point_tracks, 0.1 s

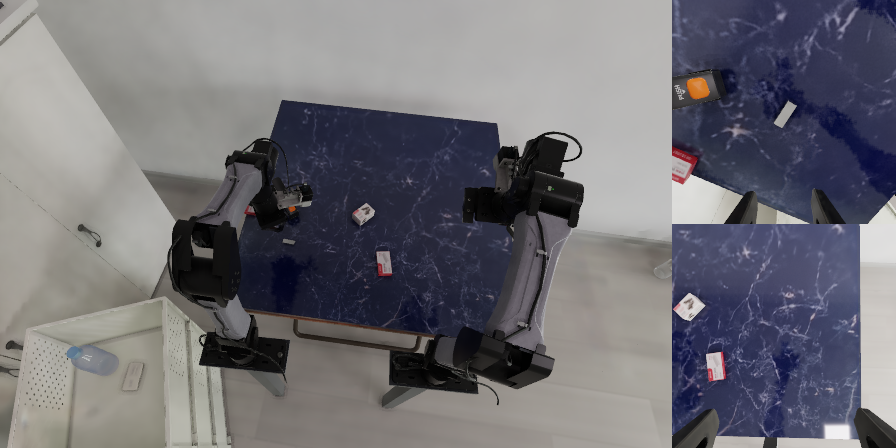R 318 -28 767, 4 4 100, 99 10 -4, 92. L -156 -4 959, 12 47 87, 36 80 -48, 37. Camera 947, 2 -51 -86
0: (513.8, 205.0, 0.647)
1: (461.3, 207.7, 0.769)
2: (515.5, 213.2, 0.765)
10: (262.8, 198.2, 0.854)
11: (279.7, 231.3, 0.945)
12: (273.5, 214.0, 0.973)

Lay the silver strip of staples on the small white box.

10: (274.2, 205.2, 0.898)
11: (282.9, 238.6, 0.987)
12: (284.5, 220.8, 1.015)
